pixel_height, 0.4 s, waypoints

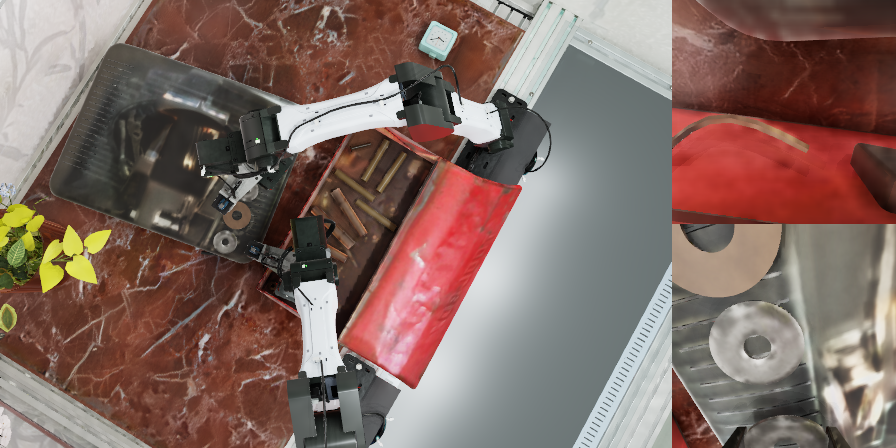R -151 1180 244, -17 98 7, -79 -17 58, 42. L -81 1267 53, -25 97 8, 38 2 92, 71. Camera 1292, 0 99 11, 100 0 0

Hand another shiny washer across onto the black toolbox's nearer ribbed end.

R256166104500500501489 L296268015502501500501
